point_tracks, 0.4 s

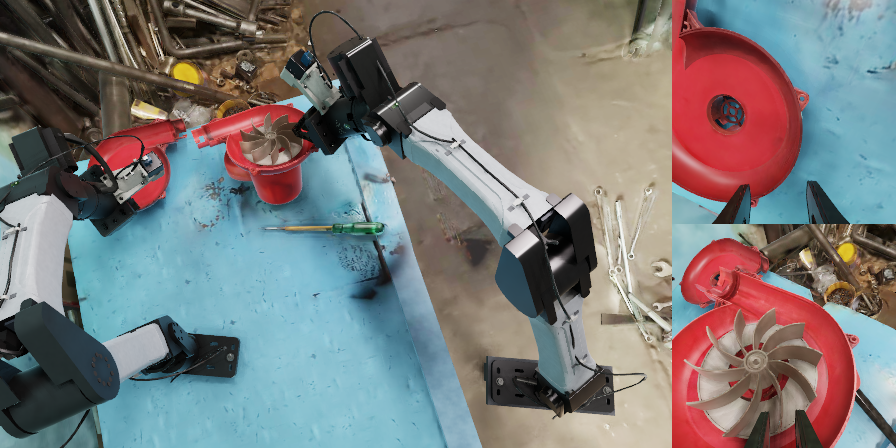R -56 -160 787, -69 0 72, 53 -68 51, 17. L -372 -40 839, 4 -4 100, 61 79 1, 35. Camera 881, -4 -24 -97
0: (354.0, 115.7, 0.700)
1: (295.8, 134.3, 0.777)
2: (308.4, 121.4, 0.796)
10: (88.3, 200.4, 0.719)
11: (135.7, 213.7, 0.839)
12: (116.5, 189.0, 0.839)

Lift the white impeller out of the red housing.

0: (350.5, 116.9, 0.705)
1: (293.5, 135.4, 0.783)
2: (306.2, 122.5, 0.802)
10: (68.0, 186.1, 0.672)
11: (127.1, 188.5, 0.791)
12: (97.5, 172.0, 0.789)
